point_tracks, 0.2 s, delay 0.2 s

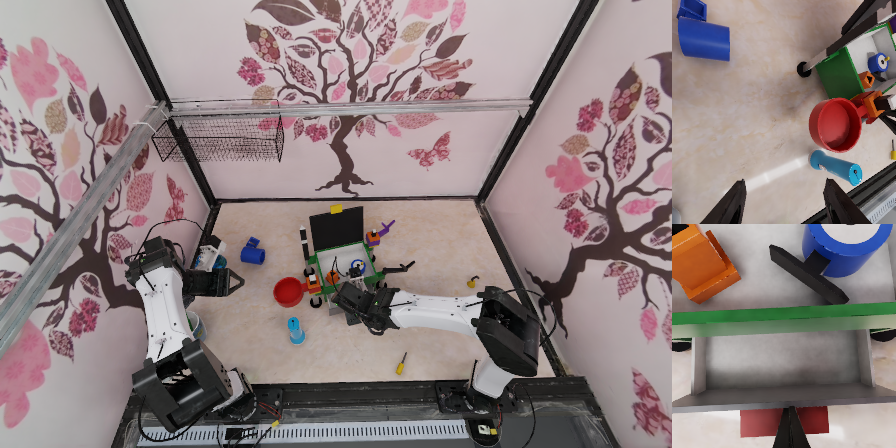R 66 247 860, -11 17 98, 97 -19 14, 0. L -280 157 763, 46 19 87, 89 -10 -45, 54. Camera 888, -1 -64 -77
0: (366.5, 311.4, 0.743)
1: (354.8, 306.8, 0.859)
2: (361.2, 305.3, 0.862)
10: (190.9, 282.1, 0.659)
11: (241.6, 282.6, 0.746)
12: (221.5, 282.7, 0.779)

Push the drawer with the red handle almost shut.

0: (360.6, 302.6, 0.761)
1: (348.7, 299.7, 0.877)
2: (354.9, 298.1, 0.880)
10: (190.9, 282.2, 0.659)
11: (241.6, 282.7, 0.746)
12: (221.5, 282.8, 0.779)
